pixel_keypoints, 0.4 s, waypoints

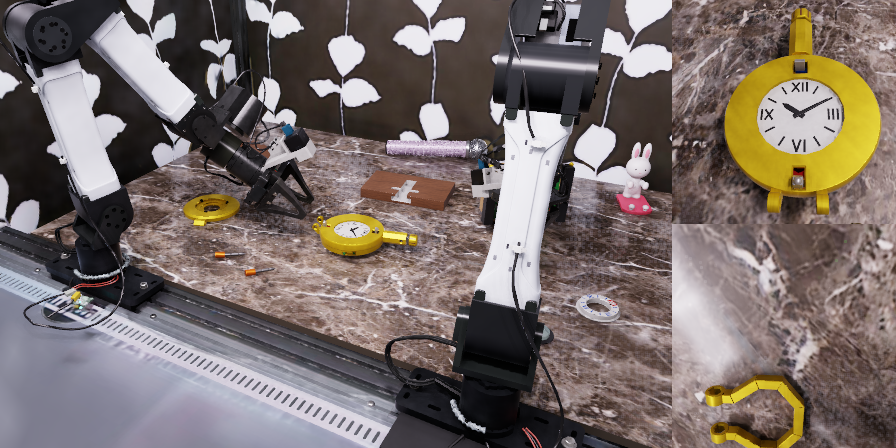R 285 30 928, -8 87 48, 84 -20 51, 21. L -57 -34 1024, 80 57 17, -22 55 -81, 47. Camera 527, -1 -88 -48

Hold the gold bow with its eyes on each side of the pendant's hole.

R703420497680531496696523492 L410410500462487498472455502
